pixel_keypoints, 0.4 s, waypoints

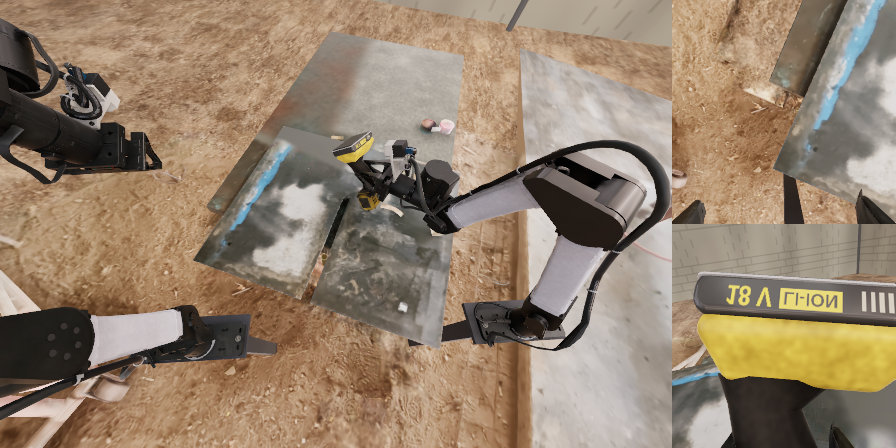R 73 -146 633, -84 -48 26, 54 -65 53, 44. L -369 -106 429, -5 7 100, 100 -7 5, 82. Camera 648, 2 -49 -87

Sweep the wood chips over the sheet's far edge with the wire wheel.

R575439551533415575537410538 L222369501328410501266415500
